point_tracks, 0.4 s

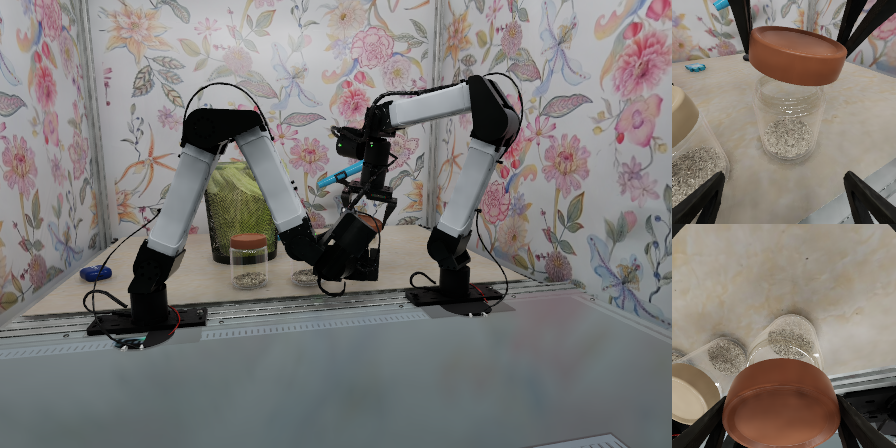R 71 -6 1021, -14 95 29, 98 18 -10, 84. L 35 83 951, 24 4 97, 97 6 -24, 94. Camera 331, 0 -98 -19
0: (373.8, 172.6, 0.986)
1: (344.3, 217.7, 1.026)
2: (386.7, 225.3, 1.016)
10: (339.2, 263.6, 0.834)
11: (376.6, 263.1, 0.937)
12: (327.0, 259.0, 0.964)

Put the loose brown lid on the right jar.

0: (369.4, 179.9, 0.999)
1: (346.2, 226.7, 1.034)
2: (382.3, 231.1, 1.024)
10: (339.2, 263.7, 0.834)
11: (376.7, 263.3, 0.937)
12: (326.8, 259.1, 0.965)
